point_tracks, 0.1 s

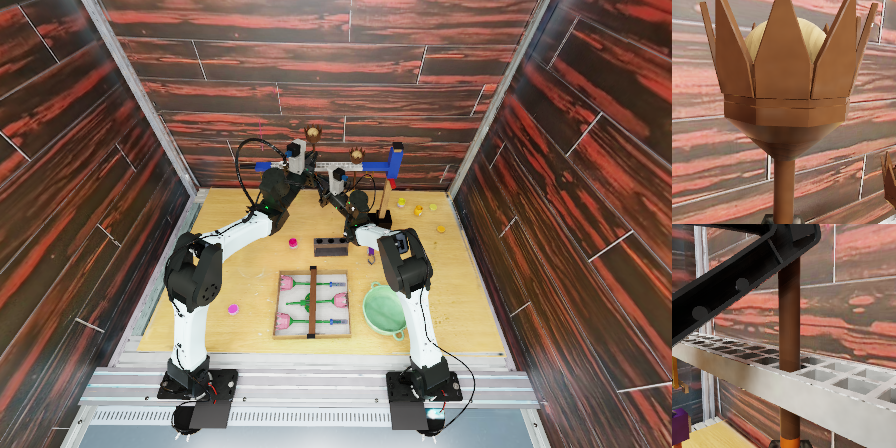R -65 -155 885, -70 -70 17, 68 -57 47, 8. L -68 -212 813, 48 -80 35, 87 40 -29, 7. Camera 859, 2 -63 -78
0: (341.7, 202.0, 0.865)
1: (313.5, 179.5, 0.879)
2: (319.4, 175.4, 0.892)
10: (292.5, 184.2, 0.771)
11: (317.4, 156.2, 0.809)
12: (309.9, 153.4, 0.817)

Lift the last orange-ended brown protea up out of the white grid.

0: (341.7, 202.0, 0.865)
1: (313.8, 179.2, 0.879)
2: (319.1, 175.6, 0.891)
10: (292.1, 184.3, 0.772)
11: (315.8, 155.9, 0.811)
12: (310.3, 153.8, 0.817)
